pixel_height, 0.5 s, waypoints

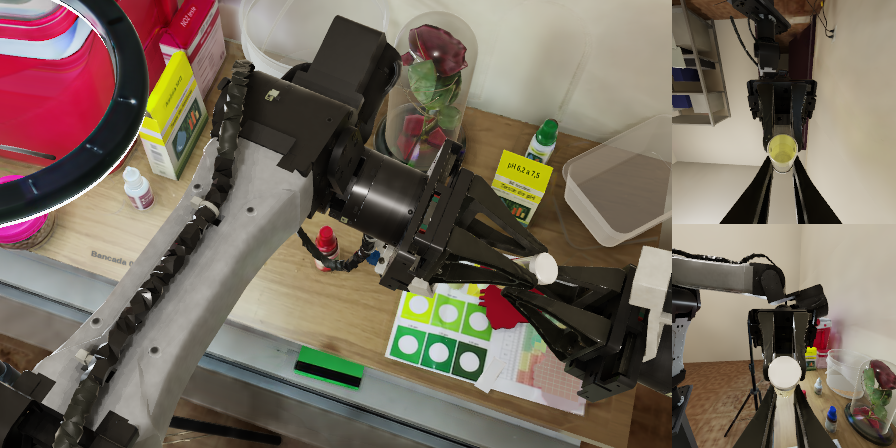R 140 513 216, -90 -18 40, 41 0 91, 19. L 134 480 218, 91 16 -39, 39 0 92, 22. Camera 777, 0 89 46, 100 0 0

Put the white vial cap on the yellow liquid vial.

R540270296509500509495 L511264271499496511495
